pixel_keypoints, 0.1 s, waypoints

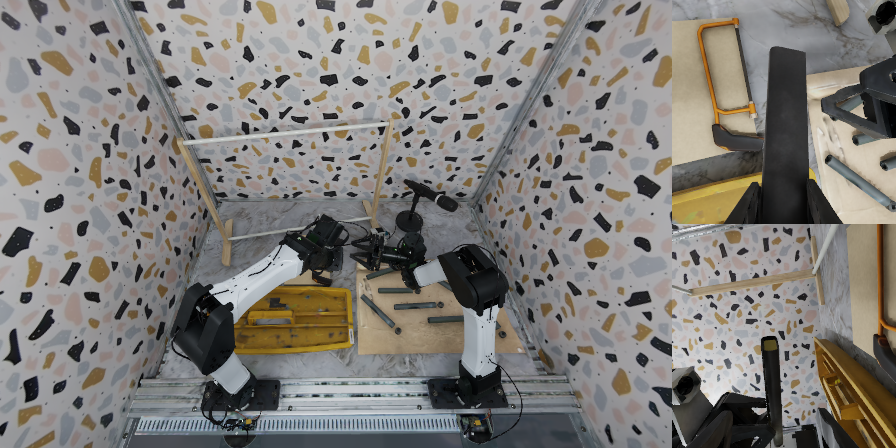R 60 83 899, -98 -14 12, -3 76 65, 53. L -12 110 846, 25 20 95, 97 0 -25, 30. Camera 894, 1 -64 -77

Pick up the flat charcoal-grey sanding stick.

R547542502511522506510543499 L484549500499554504493553496
